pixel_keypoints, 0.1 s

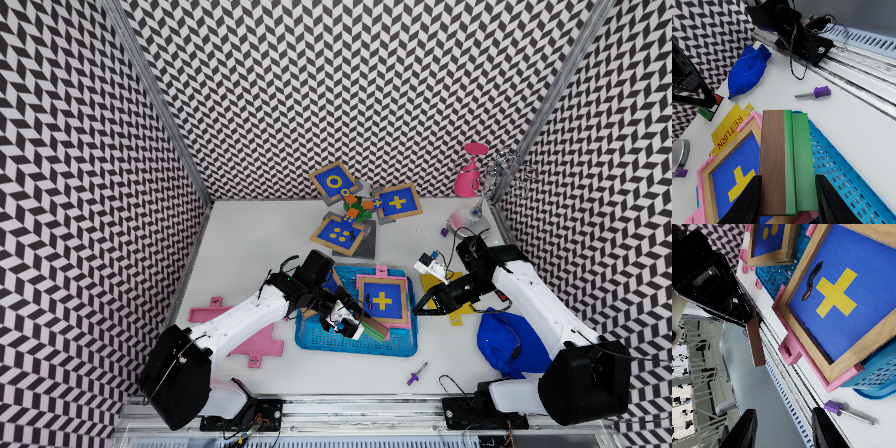R 203 209 737, -78 51 36, 49 15 86, 39. L 63 241 749, 82 50 27, -52 85 -1, 39. Camera 905, -1 -63 -78

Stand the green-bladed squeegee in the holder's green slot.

R620599492572637461575632478 L484615490523652485527642484
